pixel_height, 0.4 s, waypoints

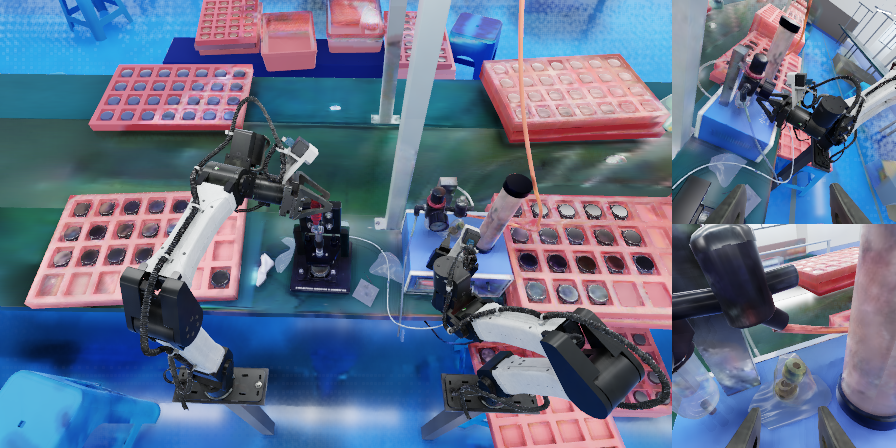R 290 818 504, 32 17 93, 93 14 -34, 38. L -24 643 493, 96 27 -6, 9 -49 -87, 55. Camera 978, 0 83 56, 100 0 0

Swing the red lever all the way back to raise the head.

R456241160500500500499 L324182315435477506497
